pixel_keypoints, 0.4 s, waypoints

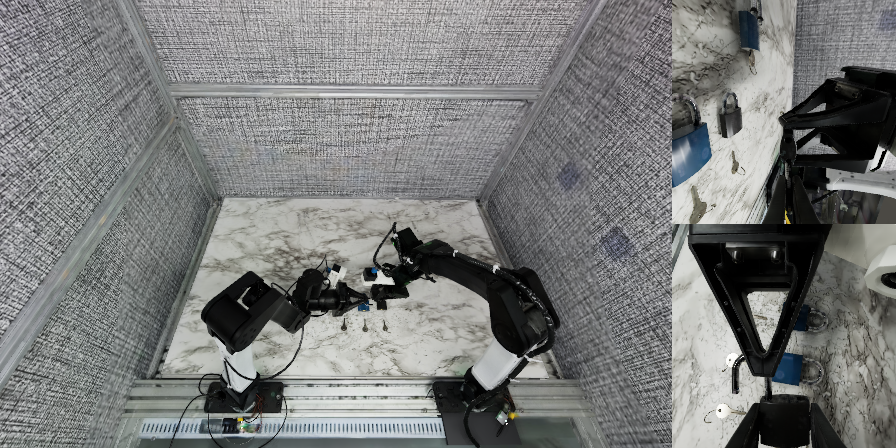R 125 213 860, -60 60 53, -16 -74 65, 33. L 82 226 844, 96 5 27, 24 -64 -73, 4. Camera 887, 1 -64 -77

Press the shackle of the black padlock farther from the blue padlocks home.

R569575496541609508539600483 L487614501527613504526611500
